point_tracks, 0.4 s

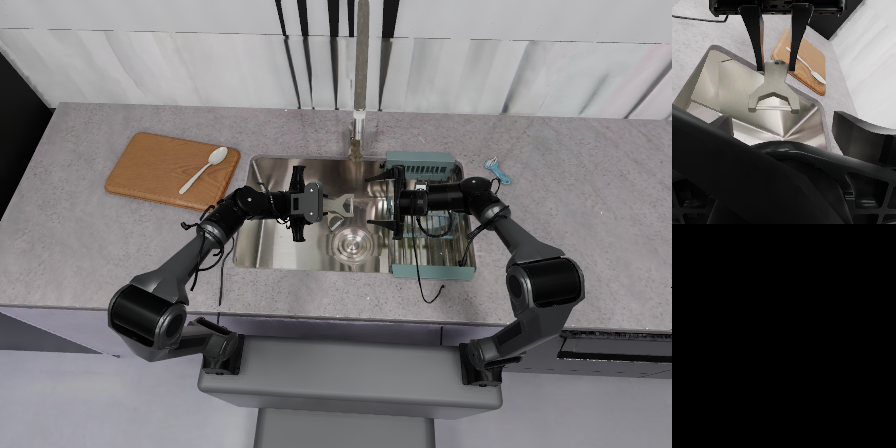R 82 -51 915, -92 -5 39, 1 -100 -9, 85. L -34 -44 927, 66 -6 74, 1 -100 -8, 32. Camera 1177, -1 -48 -87
0: (425.5, 202.6, 0.867)
1: (371.6, 224.4, 0.919)
2: (372.6, 177.8, 0.910)
10: (281.1, 206.0, 0.837)
11: (321.3, 193.3, 0.924)
12: (321.2, 216.1, 0.929)

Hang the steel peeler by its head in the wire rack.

0: (425.5, 202.6, 0.867)
1: (371.6, 224.5, 0.919)
2: (372.6, 177.8, 0.910)
10: (282.1, 204.8, 0.839)
11: (322.3, 199.1, 0.927)
12: (322.3, 207.8, 0.928)
